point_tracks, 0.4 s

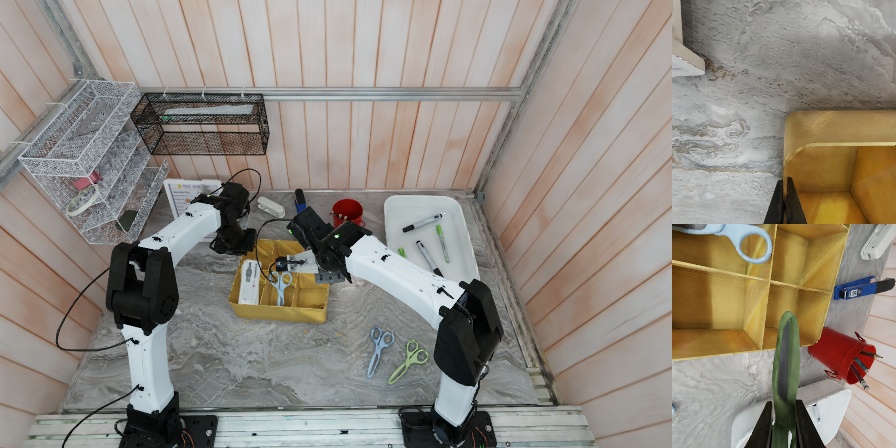R -23 91 825, -7 17 98, -10 -98 16, 17. L -264 81 977, 3 48 88, 100 5 -6, 3. Camera 878, 0 -64 -77
0: (329.2, 258.3, 0.707)
1: (327.4, 269.1, 0.822)
2: (326.0, 254.0, 0.828)
10: (231.8, 233.1, 0.871)
11: (248.1, 252.2, 0.976)
12: (240.3, 251.8, 0.977)

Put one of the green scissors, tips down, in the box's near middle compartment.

0: (310.7, 261.6, 0.708)
1: (313.8, 268.4, 0.825)
2: (309.8, 261.2, 0.827)
10: (232.1, 235.0, 0.872)
11: (247.2, 254.7, 0.975)
12: (240.3, 254.2, 0.977)
